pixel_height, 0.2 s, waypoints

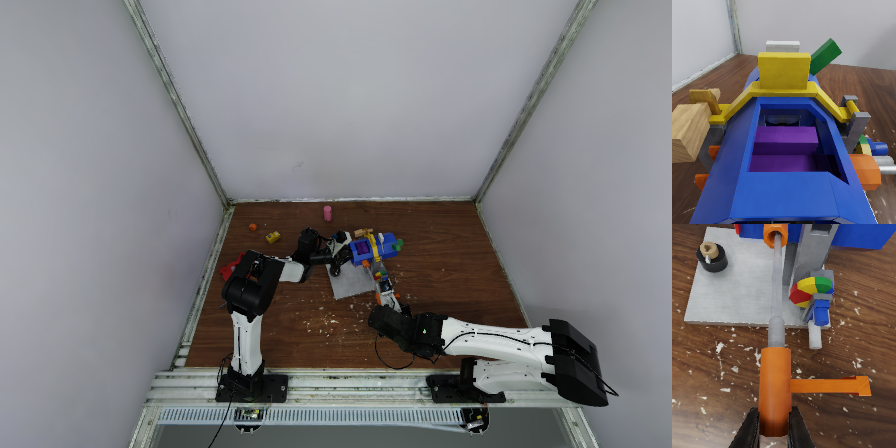R 133 795 325, -13 69 71, 97 -7 25, 20. L 51 798 529, 94 22 24, 25 0 -97, 12. Camera 910, -1 77 64, 100 2 0

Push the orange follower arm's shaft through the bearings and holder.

R382305116499500501487 L354253111500500500488
